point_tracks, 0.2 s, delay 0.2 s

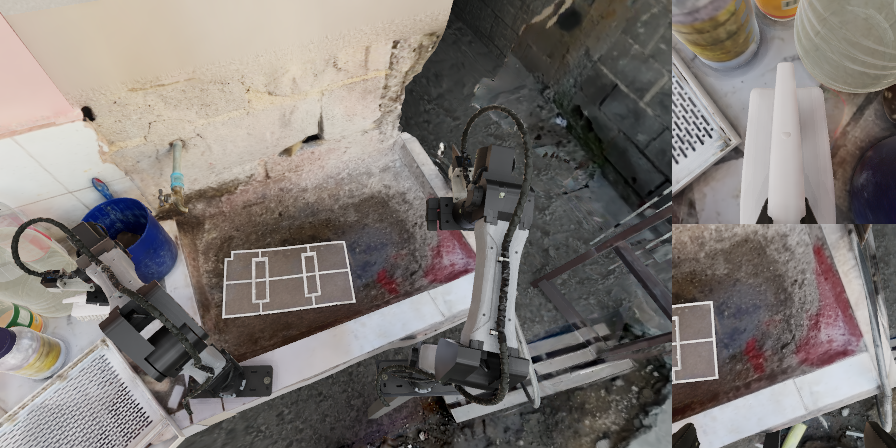R 246 -13 776, -4 8 100, 100 -1 4, 93. L -555 171 854, -57 51 65, -16 -84 52, 14. Camera 965, 1 -52 -85
0: (473.7, 211.4, 0.657)
1: (424.3, 218.0, 0.774)
2: (476.2, 217.5, 0.778)
10: (110.0, 275.3, 0.777)
11: (102.8, 289.8, 0.863)
12: (100.2, 303.3, 0.845)

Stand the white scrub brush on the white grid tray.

0: (473.8, 211.4, 0.657)
1: (424.3, 218.0, 0.774)
2: (476.2, 217.5, 0.778)
10: (119.5, 276.3, 0.769)
11: (112.4, 290.2, 0.857)
12: (109.4, 301.7, 0.842)
